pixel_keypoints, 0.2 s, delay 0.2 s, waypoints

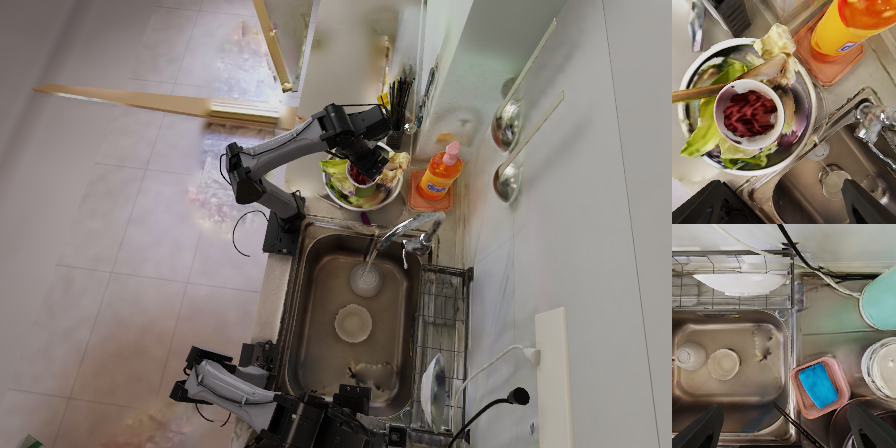R 57 401 812, 47 37 80, -13 93 -34, 92. L 84 -166 1091, 33 17 93, 69 63 -36, 88. Camera 1428, 0 -35 -94

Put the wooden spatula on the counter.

L514376526540403532507388521
